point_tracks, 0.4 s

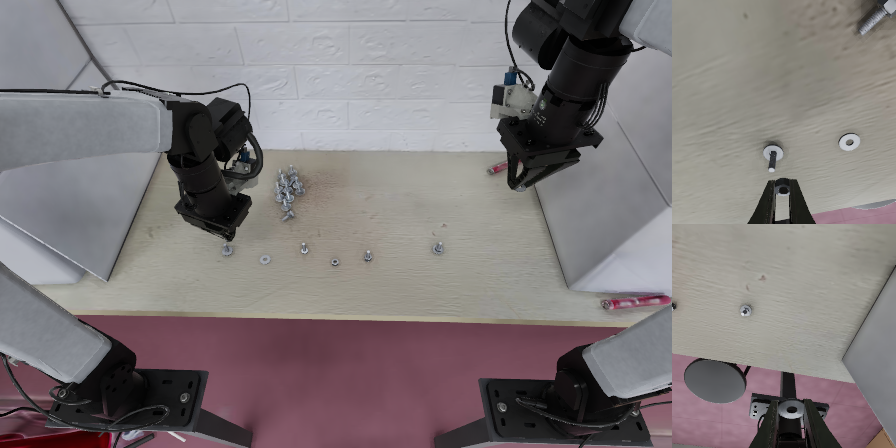R 261 -62 488, 3 60 80, 98 -18 10, 19. L -191 17 607, 0 58 82, 93 30 -21, 11. Camera 556, -2 -59 -81
0: (563.7, 105.7, 0.392)
1: (508.4, 182.2, 0.486)
2: (533.7, 177.7, 0.490)
10: (206.3, 188.8, 0.509)
11: (235.1, 236.5, 0.604)
12: (219.8, 231.1, 0.611)

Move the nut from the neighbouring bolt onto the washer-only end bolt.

0: (563.6, 105.6, 0.392)
1: (509.9, 181.9, 0.486)
2: (532.2, 177.9, 0.490)
10: (204.2, 187.0, 0.511)
11: (231.1, 233.9, 0.607)
12: (218.0, 229.1, 0.612)
